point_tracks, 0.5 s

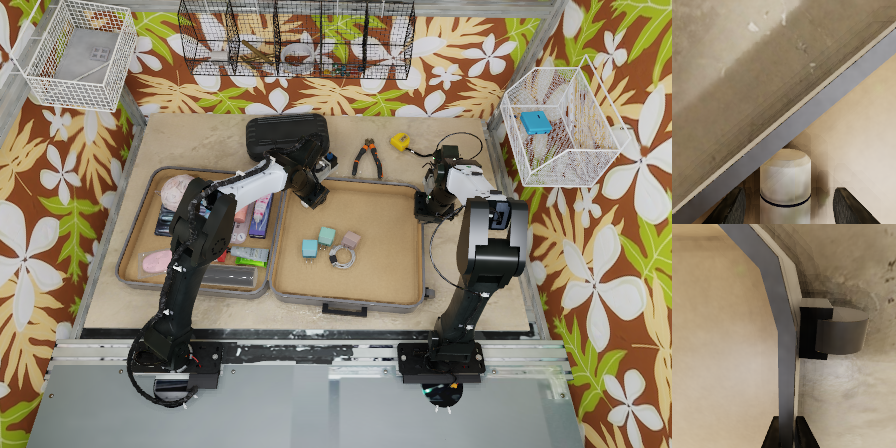R 234 -12 1041, -17 41 90, 98 16 11, 9. L -58 -85 1100, 28 17 94, 70 63 -32, 54. Camera 958, 2 -47 -88
0: (440.1, 199.2, 0.933)
1: (416.9, 218.9, 1.039)
2: (427.1, 220.6, 1.042)
10: (300.5, 183.0, 0.987)
11: (324.8, 202.2, 1.088)
12: (307.2, 186.6, 1.112)

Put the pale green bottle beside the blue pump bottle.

0: (440.1, 199.2, 0.933)
1: (417.6, 219.0, 1.039)
2: (426.3, 220.4, 1.042)
10: (300.4, 183.9, 0.989)
11: (324.1, 202.8, 1.091)
12: (307.3, 188.0, 1.114)
